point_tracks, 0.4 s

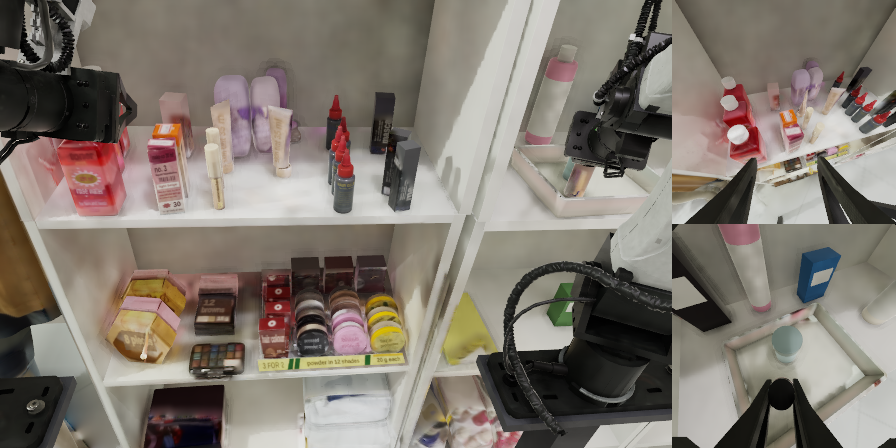R 396 -112 733, 23 3 97, 94 24 -23, 22. L -260 -131 525, 11 -18 98, 99 14 -9, 61. Camera 420, 5 -79 -61
0: (618.3, 134.8, 0.616)
1: (577.0, 148.9, 0.738)
2: (605.8, 154.5, 0.728)
10: (18.2, 97.9, 0.407)
11: (136.2, 110.4, 0.521)
12: (67.5, 102.2, 0.528)

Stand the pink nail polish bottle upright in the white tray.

0: (616.3, 136.1, 0.623)
1: (577.8, 148.7, 0.744)
2: (602.8, 153.5, 0.735)
10: (18.3, 98.0, 0.407)
11: (136.3, 110.6, 0.521)
12: (67.4, 102.4, 0.528)
